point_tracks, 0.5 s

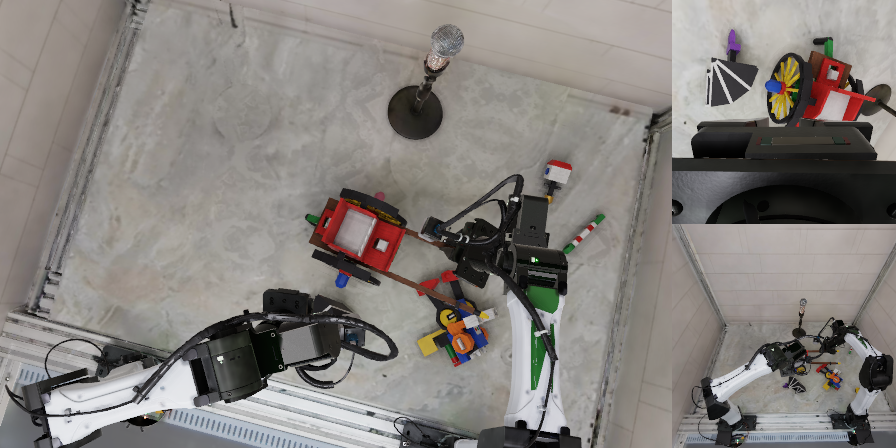R 200 42 987, -45 -9 89, -42 90 -12, 10. L -51 129 867, 26 -20 94, 3 -98 -21, 26. Camera 1139, 0 -13 -99
0: (495.0, 257.1, 0.880)
1: (451.1, 239.9, 0.989)
2: (444.5, 255.0, 0.985)
10: (275.5, 336.2, 0.754)
11: (303.5, 292.4, 0.862)
12: (303.1, 319.9, 0.872)

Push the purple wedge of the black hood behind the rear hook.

0: (495.0, 257.2, 0.880)
1: (450.0, 242.5, 0.988)
2: (445.6, 252.6, 0.985)
10: (288.6, 380.6, 0.819)
11: (323.8, 328.9, 0.914)
12: (308.0, 343.6, 0.935)
